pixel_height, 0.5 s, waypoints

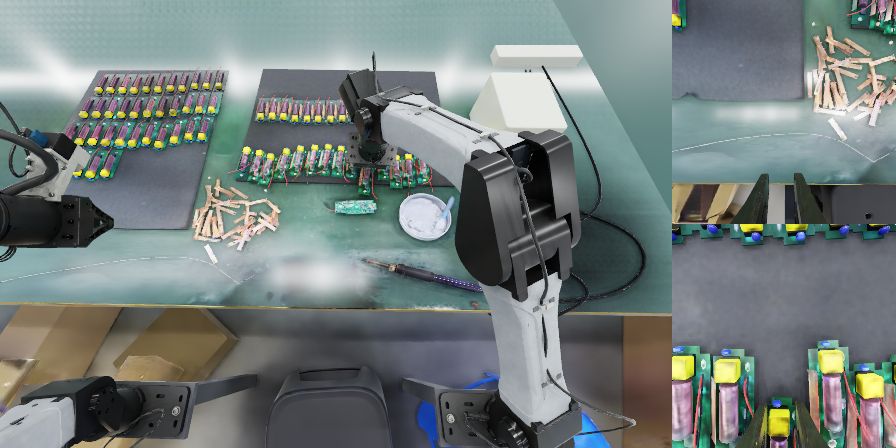R 71 539 423, 5 92 38, 99 -1 -11, 22. L -371 391 192, 1 91 41, 100 0 -3, 19. Camera 566, -1 90 43, 100 1 0

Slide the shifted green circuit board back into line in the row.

R369161027500500500499 L100223175500500500501
